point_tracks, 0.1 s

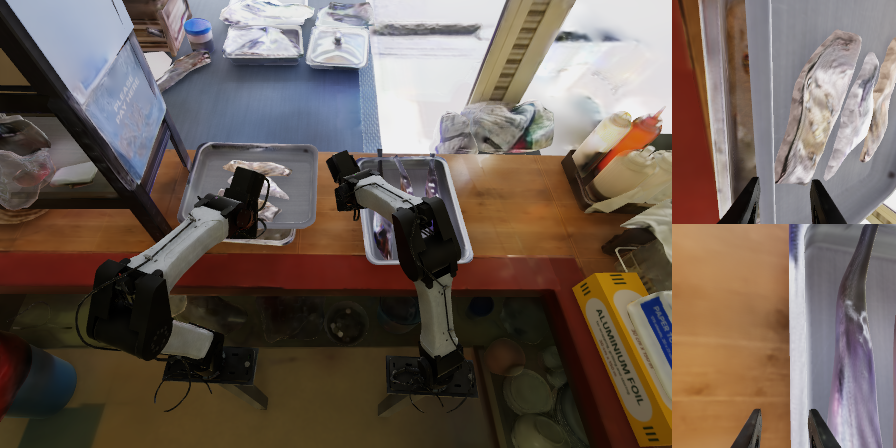R 61 -70 1043, 13 3 99, 98 -15 -12, 33. L -232 -16 917, -15 0 99, 3 -100 1, 36. Camera 898, 3 -54 -84
0: (353.7, 195.6, 0.924)
1: (348.0, 201.5, 1.046)
2: (365.8, 198.7, 1.040)
10: (241.0, 216.8, 0.799)
11: (246.5, 207.2, 0.917)
12: (245.9, 228.8, 0.917)

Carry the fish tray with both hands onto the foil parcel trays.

0: (360.5, 184.1, 0.872)
1: (354.4, 191.7, 0.994)
2: (373.4, 188.8, 0.987)
10: (244.3, 213.5, 0.750)
11: (249.6, 206.1, 0.870)
12: (246.1, 228.8, 0.865)
